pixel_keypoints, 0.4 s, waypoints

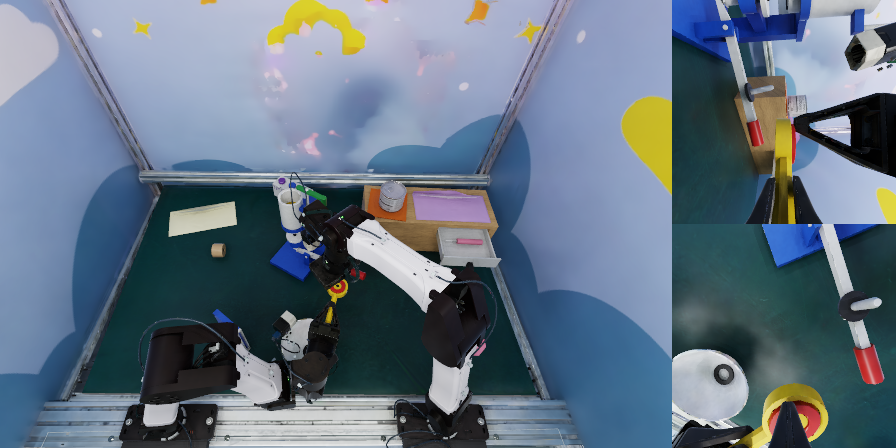R -11 134 811, -12 53 84, 78 -47 41, 0. L -12 200 787, 22 -73 64, 8 -64 -76, 13. Camera 880, 2 -63 -77

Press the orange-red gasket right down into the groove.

R501552510492587509499581509 L482697485495618490495624478
